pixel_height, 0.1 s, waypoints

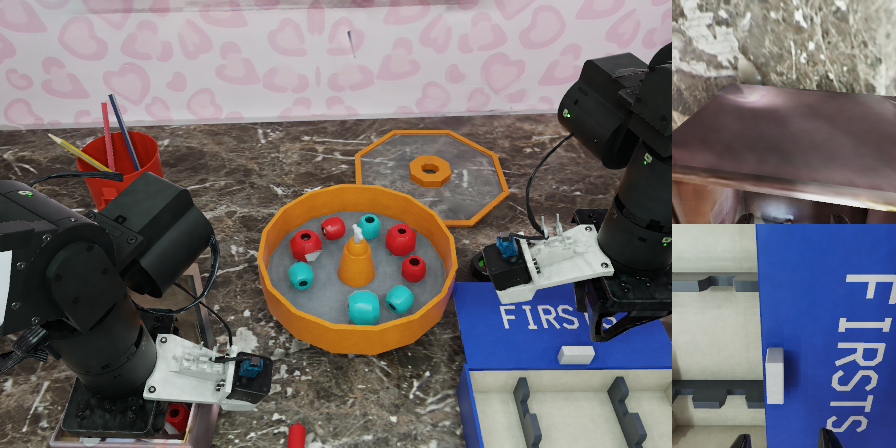R 239 427 319, 0 100 0, 0 0 100, 33. L -165 477 257, 0 99 15, -3 15 -99, 34. Camera 543, 0 70 71, 100 0 0

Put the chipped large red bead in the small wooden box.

R597315117500499500499 L133385125503500498506
